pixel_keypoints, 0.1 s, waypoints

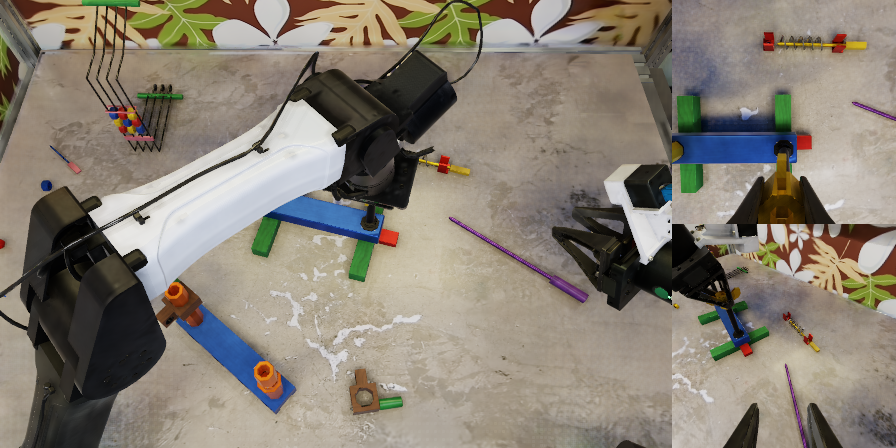R 268 3 600, -59 -42 69, 76 -57 31, 34. L 47 -48 684, 12 13 98, 96 23 -15, 25. Camera 720, -1 -48 -88

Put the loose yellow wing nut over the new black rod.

R846580501720527499751482502 L531420518544454518530450513
